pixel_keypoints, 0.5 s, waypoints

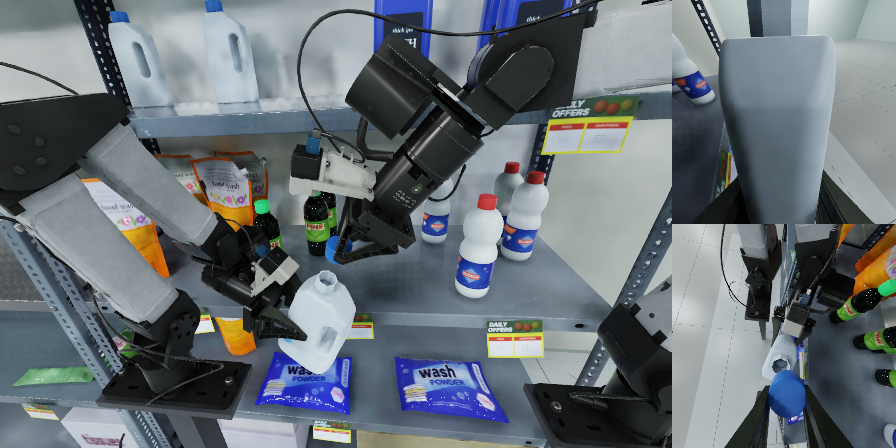R 9 29 368, -55 63 54, 6 -61 79, 33. L -45 157 463, 89 41 -22, -41 49 -77, 51. Camera 420, -5 -89 -45

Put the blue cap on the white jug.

R571421478502534508503518440 L411592489468644496478622431
